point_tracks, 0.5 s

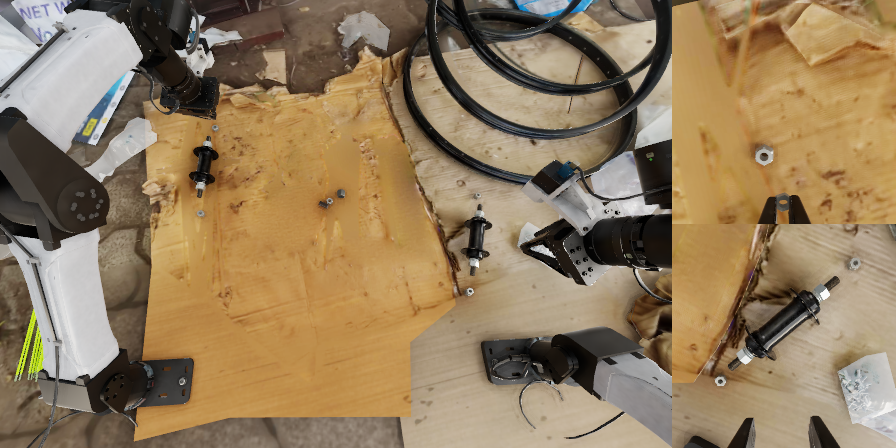R 312 29 427, -20 8 98, 82 -52 21, 32. L -278 -242 604, 1 11 99, 100 9 -2, 9. Camera 547, 1 -35 -94
0: (633.3, 241.3, 0.309)
1: (525.0, 251.9, 0.421)
2: (547.3, 234.0, 0.432)
10: (179.0, 80.2, 0.485)
11: (216.7, 115.1, 0.604)
12: (203.8, 114.0, 0.605)

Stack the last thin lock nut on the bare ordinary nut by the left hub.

0: (633.3, 241.3, 0.309)
1: (524.8, 252.2, 0.421)
2: (547.6, 233.8, 0.432)
10: (174.7, 83.7, 0.500)
11: (211.1, 116.5, 0.619)
12: (202.5, 115.6, 0.620)
